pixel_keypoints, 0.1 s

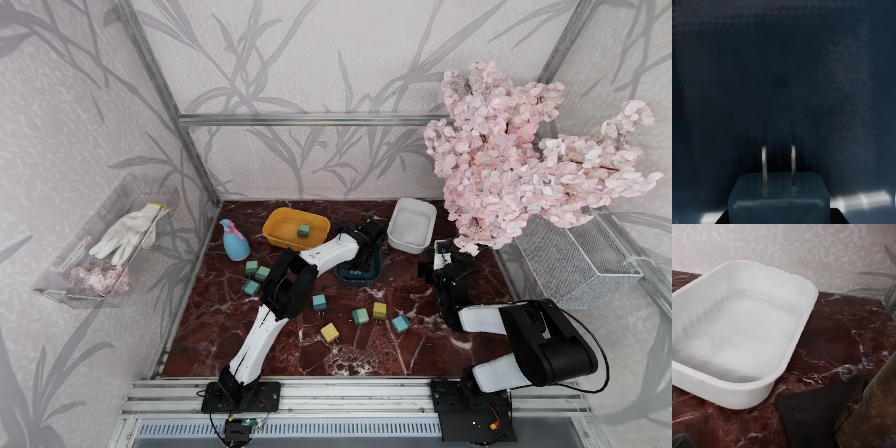R 331 108 900, 11 -55 83, 98 -8 -18, 93. L 72 150 980, 4 39 92, 99 9 -8, 41. Camera 879, 0 -64 -77

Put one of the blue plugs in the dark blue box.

R608589500 L521547499527563501513560499
